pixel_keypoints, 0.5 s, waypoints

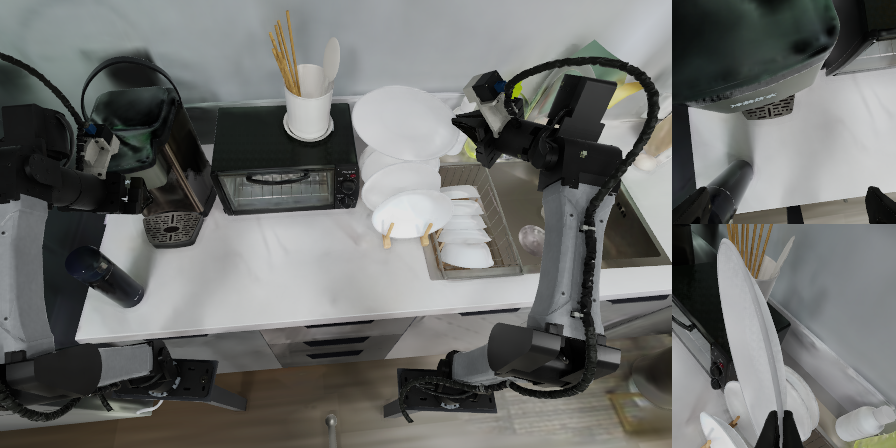R 218 -181 625, -61 -44 66, 65 -76 9, 5. L -396 -47 658, 1 5 100, 100 3 -1, 93. Camera 863, 3 -51 -86

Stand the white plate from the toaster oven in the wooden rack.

R722393534649373522654358514 L240448500
